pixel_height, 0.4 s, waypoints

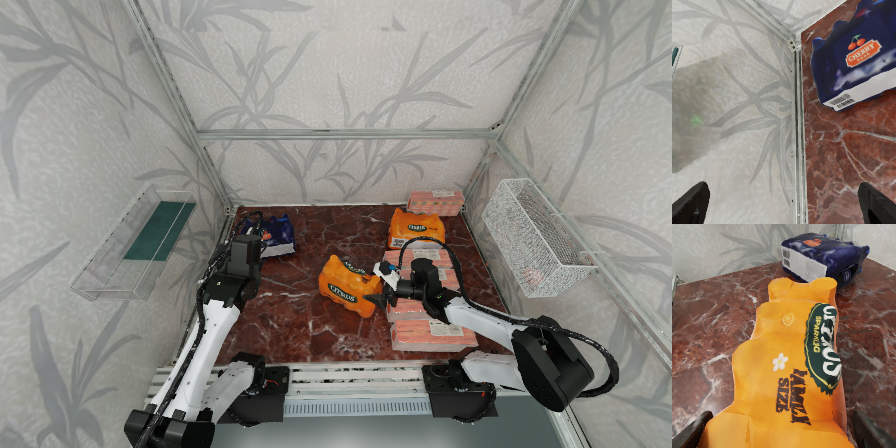R 106 752 363, -88 38 30, 35 7 93, 87. L -303 626 397, -50 52 69, 73 69 1, 92. Camera 901, -1 77 64, 100 1 0

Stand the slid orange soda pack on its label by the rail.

R372317136490456503461 L235256275500500500501
